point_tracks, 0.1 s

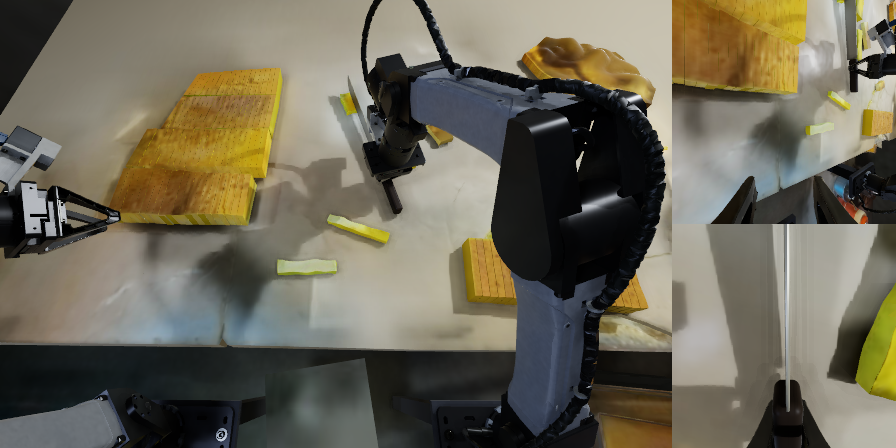R 99 -97 648, -5 33 94, 96 -23 13, 16. L -314 -3 432, 57 -1 82, 79 -28 -55, 42. Camera 557, -1 -45 -89
0: (398.5, 142.3, 0.535)
1: (376.4, 178.1, 0.645)
2: (393.2, 174.3, 0.650)
10: (-31.6, 221.9, 0.333)
11: (112.3, 214.6, 0.415)
12: (94.7, 227.8, 0.449)

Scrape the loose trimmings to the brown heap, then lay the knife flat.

0: (398.5, 141.3, 0.531)
1: (380.4, 176.2, 0.643)
2: (389.8, 174.1, 0.645)
10: (-31.7, 221.9, 0.333)
11: (112.3, 214.6, 0.414)
12: (94.6, 227.8, 0.449)
